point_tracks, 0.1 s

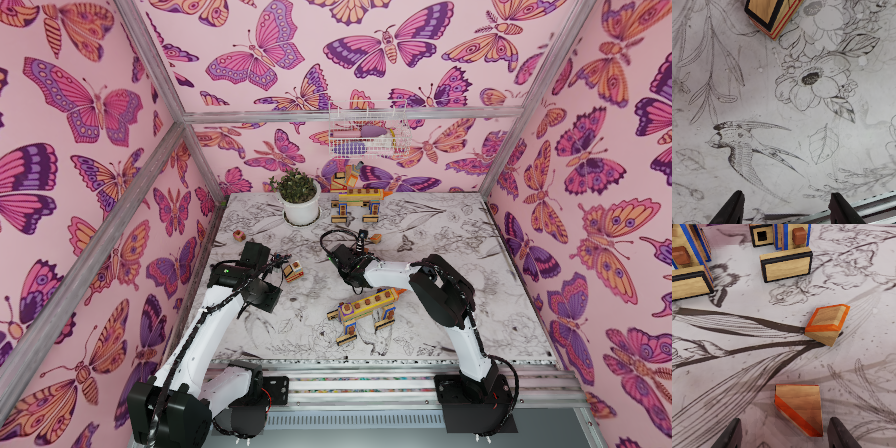R 89 102 1012, 22 -29 93, 97 21 -16, 49. L -196 212 807, 6 39 92, 92 34 -21, 48. Camera 908, -2 -62 -79
0: (355.6, 267.0, 0.900)
1: (351.4, 250.3, 1.017)
2: (370.3, 254.6, 1.006)
10: (254.2, 290.6, 0.697)
11: (278.3, 302.7, 0.800)
12: (257.6, 293.3, 0.814)

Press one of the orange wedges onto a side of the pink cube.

0: (356.9, 267.1, 0.928)
1: (352.9, 251.1, 1.046)
2: (371.5, 255.4, 1.033)
10: (254.2, 290.5, 0.697)
11: (278.4, 302.8, 0.800)
12: (257.5, 293.3, 0.814)
